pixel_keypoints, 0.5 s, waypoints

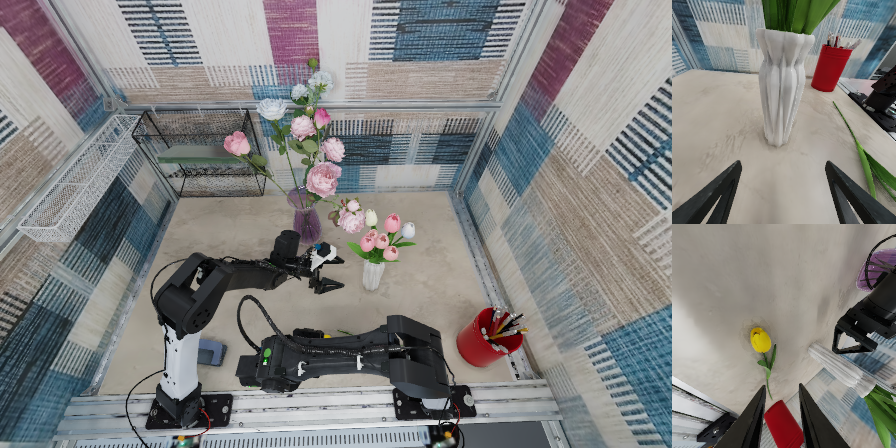R -45 292 724, 25 3 97, 2 -100 2, 32. L 13 148 864, 96 19 18, -1 73 -69, 82. Camera 857, -1 -62 -79

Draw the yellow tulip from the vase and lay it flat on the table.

R469703488486692488485656491 L466560489505594481507545483
